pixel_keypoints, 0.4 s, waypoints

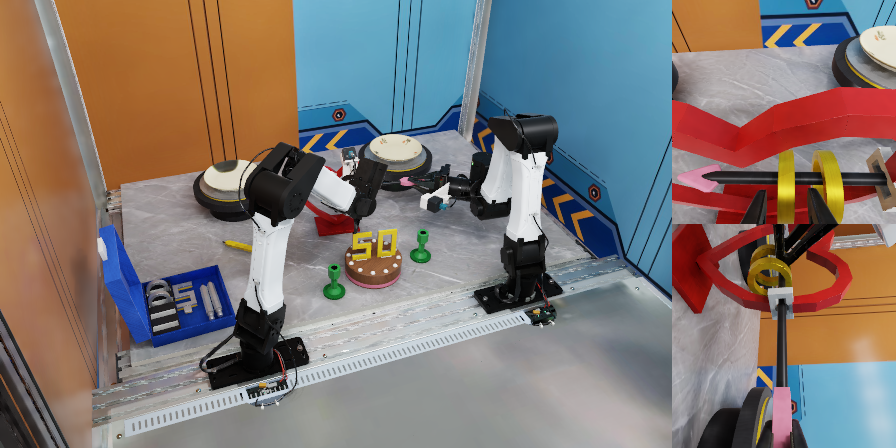R 198 -109 1476, -95 -17 27, 0 -84 -54, 10. L 28 -84 1434, -17 -21 96, 98 -13 15, 26. Camera 920, 0 -80 -60

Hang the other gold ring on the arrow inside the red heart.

R622448500576442498576432502 L509471470512452472491455472
